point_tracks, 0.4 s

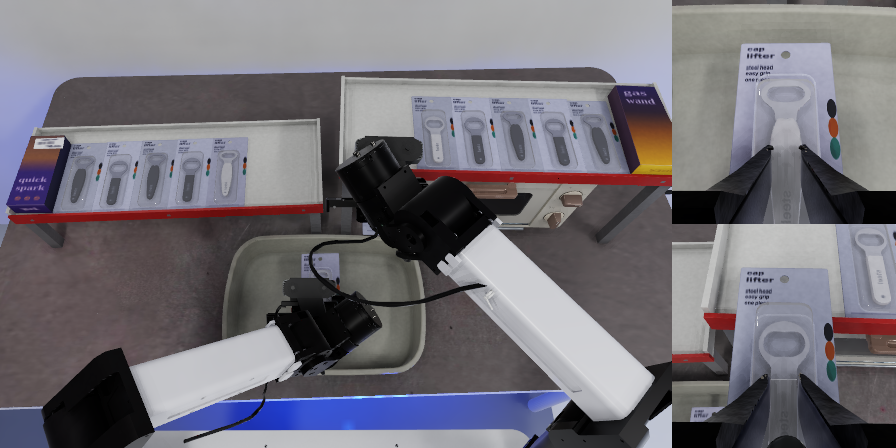R 74 -45 694, 1 -25 97, 100 1 -1, 18. L -27 134 836, -3 -22 97, 100 -1 3, 18. Camera 873, 0 -48 -88
0: (395.7, 211.3, 0.578)
1: (373.4, 193.1, 0.694)
2: (399.3, 193.2, 0.694)
10: (320.4, 329.8, 0.719)
11: (331.3, 299.8, 0.837)
12: (310.0, 300.2, 0.836)

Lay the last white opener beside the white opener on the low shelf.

0: (395.7, 211.3, 0.578)
1: (379.6, 193.2, 0.695)
2: (393.2, 193.3, 0.694)
10: (307.6, 306.7, 0.682)
11: (316.2, 278.9, 0.799)
12: (304.4, 279.0, 0.799)
